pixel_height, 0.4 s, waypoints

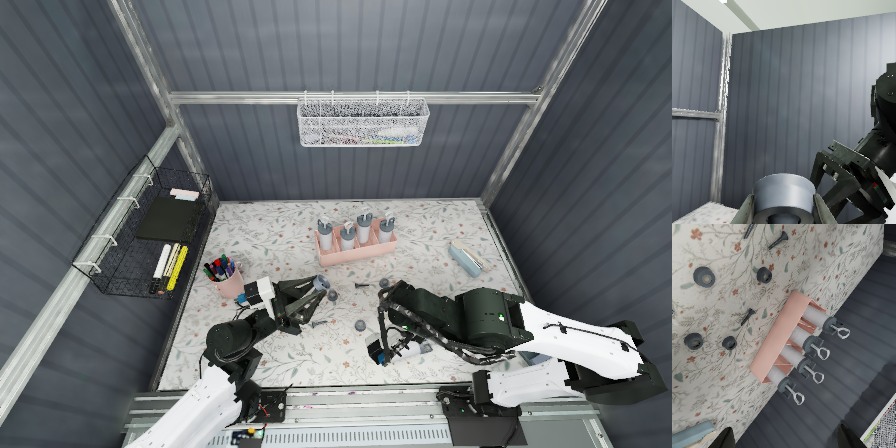R 118 592 274, -35 72 60, -63 -66 41, 60. L -40 517 273, 81 -49 32, 34 -5 -94, 31. Camera 900, 0 77 64, 100 0 0

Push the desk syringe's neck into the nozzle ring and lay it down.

R401312259473513506501 L303283346484473516488
